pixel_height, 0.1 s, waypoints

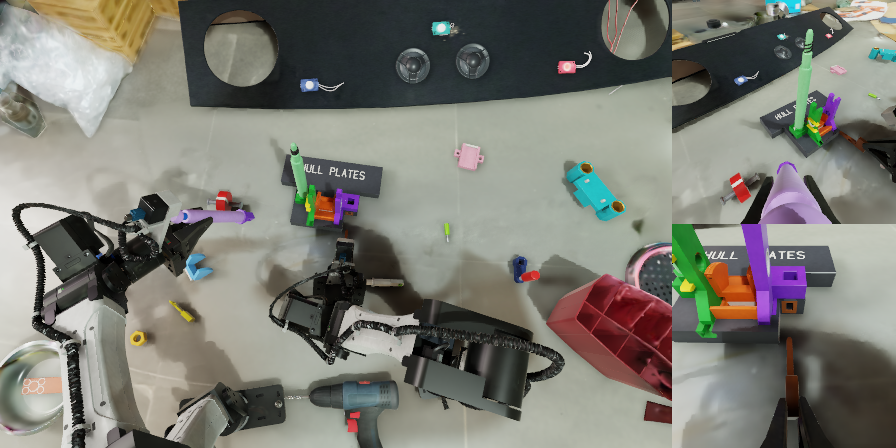R 15 793 176, 11 54 84, 99 0 -13, 8. L -227 604 207, 65 35 68, 72 0 -69, 22. Camera 829, 0 95 31, 100 0 0

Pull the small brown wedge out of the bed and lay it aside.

R342256044506503499492 L201218225501500500478
